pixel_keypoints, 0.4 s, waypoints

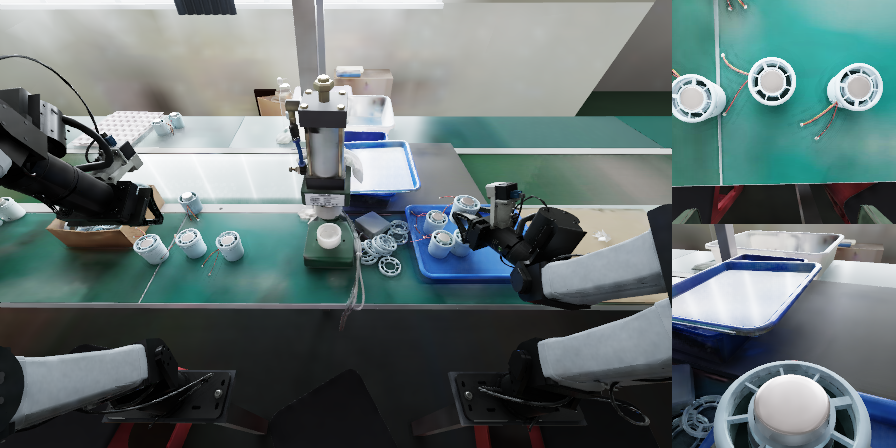R 312 -26 609, -33 -55 77, 94 -24 23, 53. L -371 -10 476, 2 32 95, 100 0 -2, 76. Camera 565, 0 -67 -74

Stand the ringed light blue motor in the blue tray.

R689517549632483535651471536 L240450500
